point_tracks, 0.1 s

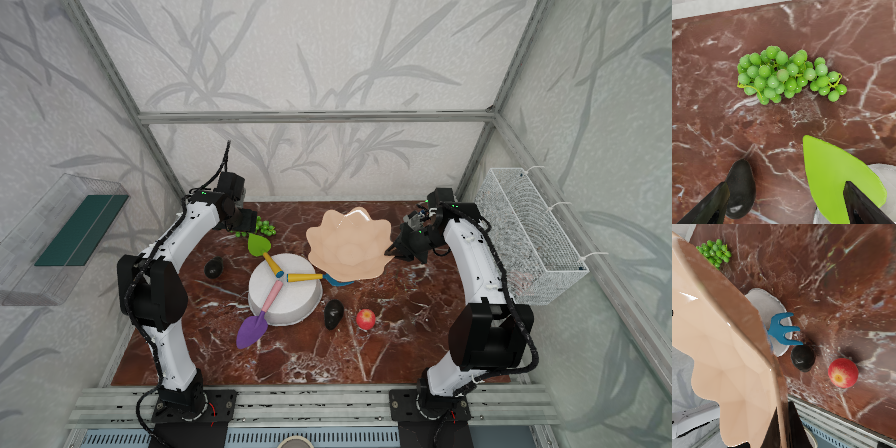R 142 78 786, -64 36 68, 71 60 36, 4. L -312 2 937, -12 21 97, 99 8 10, 80. Camera 886, 0 -64 -76
0: (426.7, 238.7, 0.704)
1: (385.8, 250.4, 0.781)
2: (391.6, 255.4, 0.790)
10: (230.3, 215.9, 0.820)
11: (254.9, 225.8, 0.942)
12: (223.2, 223.4, 0.931)

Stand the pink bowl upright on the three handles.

0: (410.6, 234.8, 0.701)
1: (371.3, 249.0, 0.775)
2: (376.3, 253.1, 0.783)
10: (220.1, 206.6, 0.836)
11: (251.3, 216.4, 0.953)
12: (220.7, 207.1, 0.959)
